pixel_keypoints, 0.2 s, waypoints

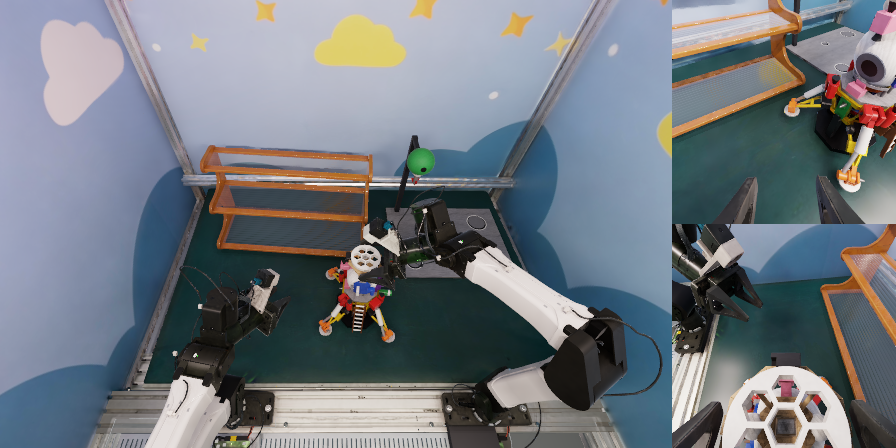R 69 85 740, -88 23 42, 11 -76 64, 92. L -139 177 772, 52 -29 80, 82 44 -37, 44. Camera 882, 2 -64 -77

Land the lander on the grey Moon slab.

R578539499528586496530523502 L408639483458610472437585478
